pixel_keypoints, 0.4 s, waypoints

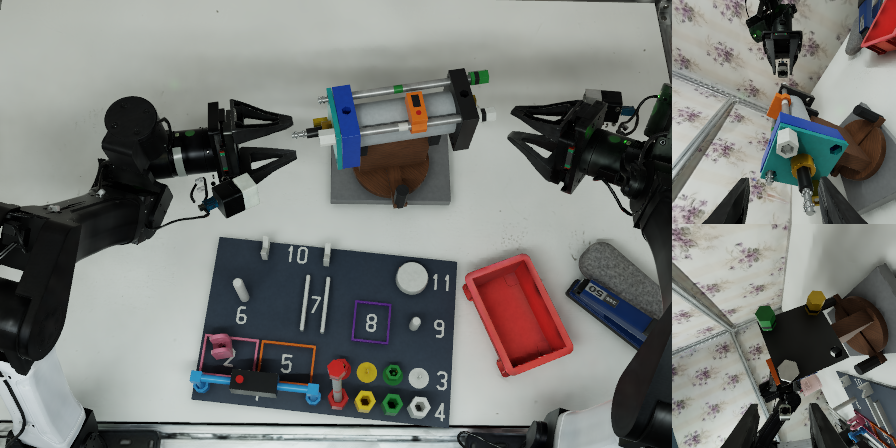R 233 -124 884, -80 -39 46, 5 71 70, 33. L -65 -106 892, 99 -13 6, 5 71 70, 46. Camera 990, 1 -34 -94

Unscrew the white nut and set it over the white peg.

R766392516678320513672375515 L360394501457409502451342499
